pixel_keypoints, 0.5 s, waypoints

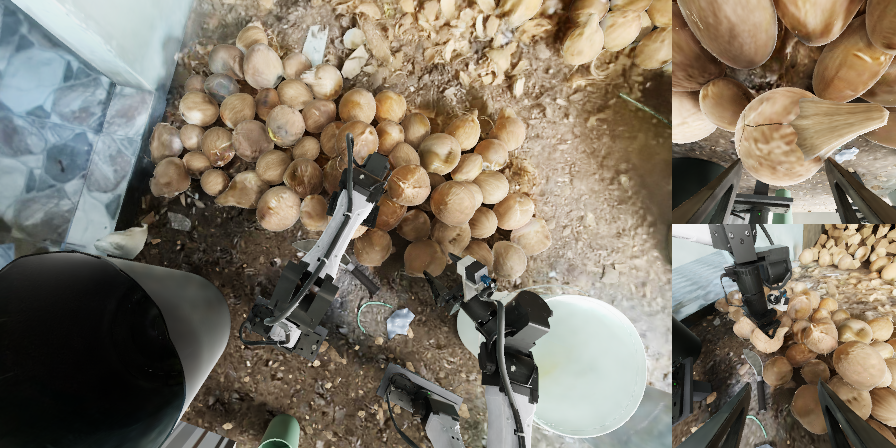R 232 94 689, -51 -67 54, 85 -49 19, 67. L 41 -23 851, -4 21 98, 96 28 -1, 82. Camera 1045, 0 -10 -100

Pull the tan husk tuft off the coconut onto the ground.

R606571649552555602567514592 L509488399514521411500475420
